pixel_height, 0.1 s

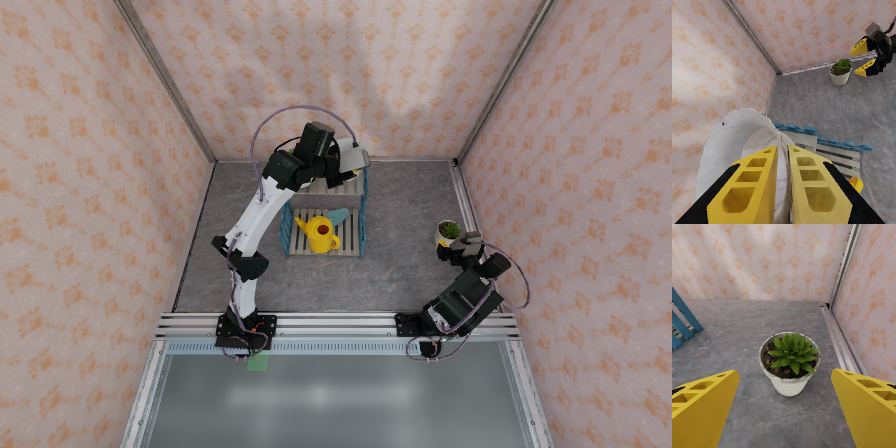R 423 880 432, -16 27 95, 99 2 16, 93. L 46 594 523, 68 57 47, 23 44 -87, 9. Camera 985, 0 87 50, 100 1 0

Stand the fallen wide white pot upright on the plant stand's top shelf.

R454244084494504499500 L351170376499502506491
